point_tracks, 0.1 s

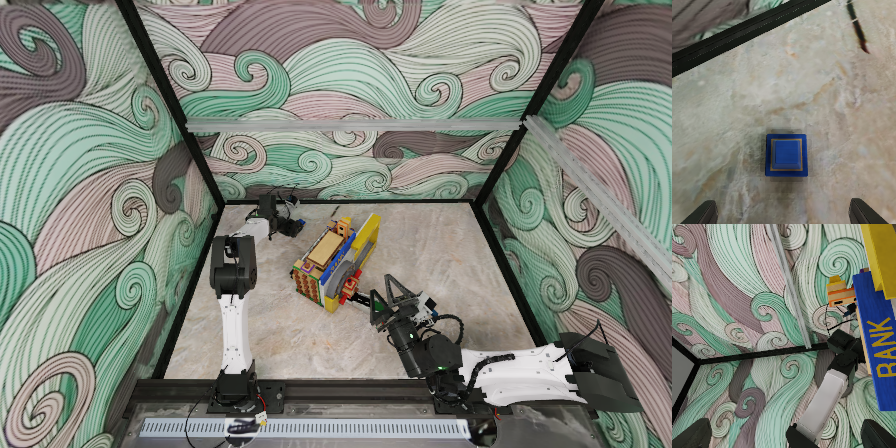R 110 153 648, -35 -80 49, -27 58 77, 85. L -172 -1 1090, 38 0 93, 85 40 -35, 74. Camera 876, -1 -65 -76
0: (404.9, 337.4, 0.590)
1: (390.7, 278.0, 0.608)
2: (373.3, 295.5, 0.689)
10: (276.2, 223.7, 0.979)
11: (302.8, 228.4, 1.073)
12: (284.4, 219.2, 1.106)

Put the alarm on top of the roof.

0: (404.9, 337.4, 0.590)
1: (390.8, 277.9, 0.608)
2: (373.4, 295.5, 0.689)
10: (278.0, 223.7, 0.988)
11: (304.4, 228.4, 1.082)
12: (285.9, 219.1, 1.115)
